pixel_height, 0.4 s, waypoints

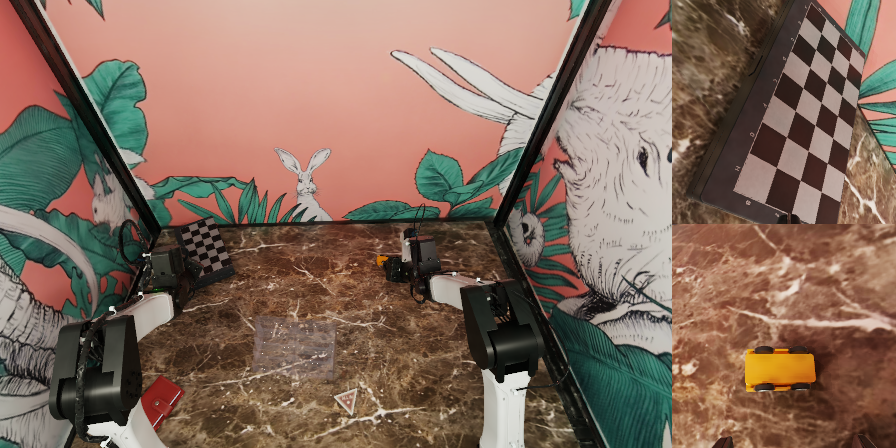R 156 843 625, -30 66 69, 95 30 12, 55. L -413 784 578, -22 59 78, 50 -62 61, 0. Camera 893, -1 73 69, 100 2 0

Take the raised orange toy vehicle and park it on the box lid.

R397260073499498511501 L188269109500500500500
